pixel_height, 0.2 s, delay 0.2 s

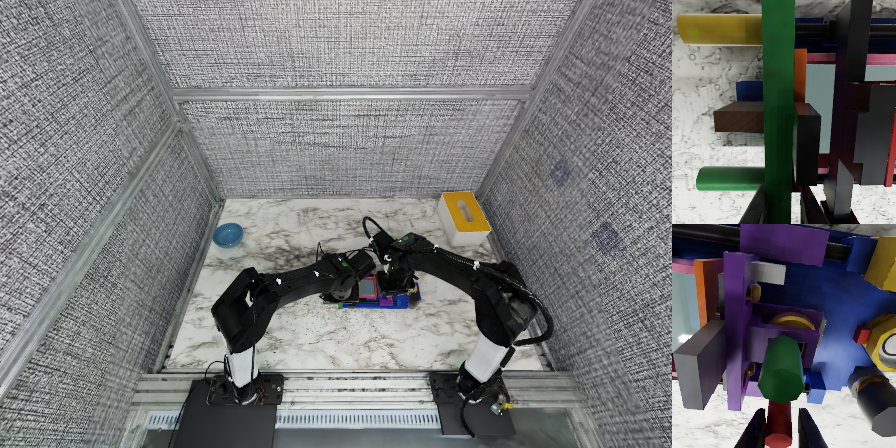R 167 815 392, 0 100 -1, 99 0 11, 20. L 10 827 387, 1 97 23, 100 -1 -1, 19. Camera 897, -1 77 64, 100 1 0

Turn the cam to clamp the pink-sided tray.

R392292084500499501501 L341297065500500502481
